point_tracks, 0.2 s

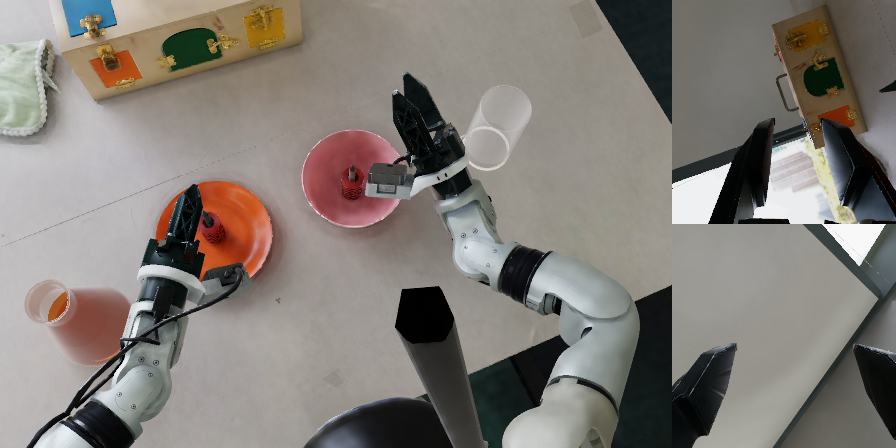R 76 -147 800, -47 -85 -24, -19 37 -91, 82. L -164 -26 810, 16 -88 44, -33 38 87, 34. Camera 925, 0 -30 -96
0: (451.0, 184.7, 0.830)
1: (408.5, 83.2, 0.847)
2: (399.1, 101.7, 0.754)
10: (161.6, 299.5, 0.757)
11: (186.7, 209.9, 0.833)
12: (193.9, 190.6, 0.787)

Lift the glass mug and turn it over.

0: (435.3, 176.1, 0.827)
1: (422.1, 65.6, 0.838)
2: (434.3, 76.1, 0.741)
10: (167.3, 291.2, 0.751)
11: (198.6, 205.4, 0.832)
12: (189.9, 180.7, 0.784)
